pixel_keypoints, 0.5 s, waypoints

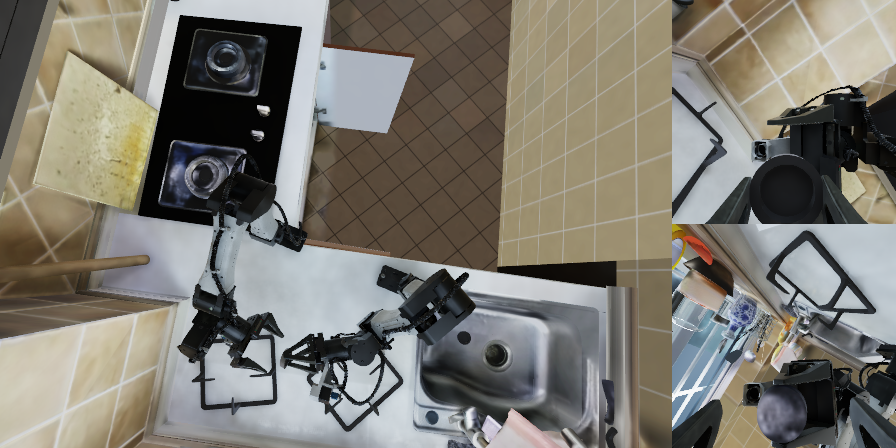R -163 321 825, 72 63 31, 33 -69 64, 90. L -115 331 808, -98 12 -13, 2 -67 -74, 47. Camera 1070, 0 -15 -99

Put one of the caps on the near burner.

R409657479436732476457665484 L501688500454697520454702480
